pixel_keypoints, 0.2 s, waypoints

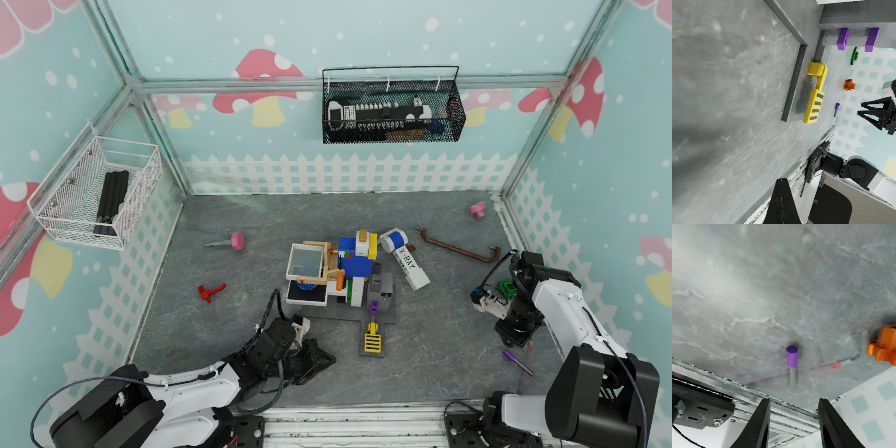R 423 272 815, 16 69 71, 75 -55 37, 36. L -12 327 816, 80 18 57, 52 -67 -53, 0. Camera 892, 0 -63 -77

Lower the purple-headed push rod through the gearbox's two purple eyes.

R686634517668685512678663512 L451707500
